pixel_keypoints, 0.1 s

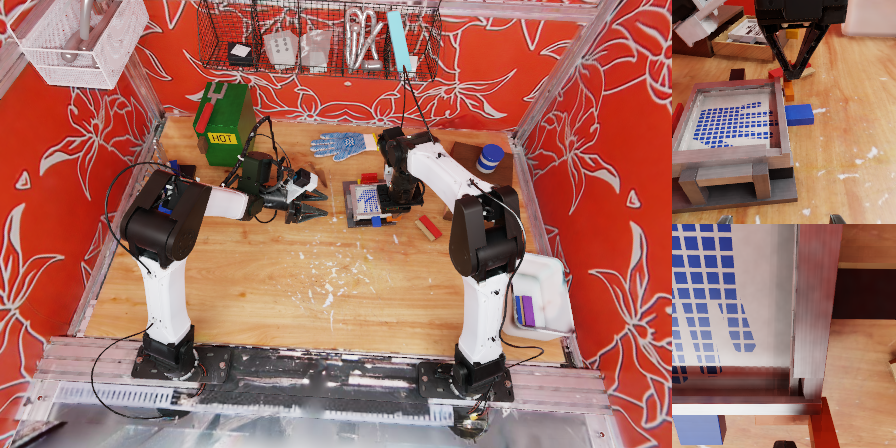R 148 -25 926, -2 51 86, 99 -9 7, 0. L -33 -46 910, 96 14 26, 1 88 -48, 43. Camera 857, 2 -50 -86

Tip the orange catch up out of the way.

R575442499561485499569484499 L440464502487494496488460501
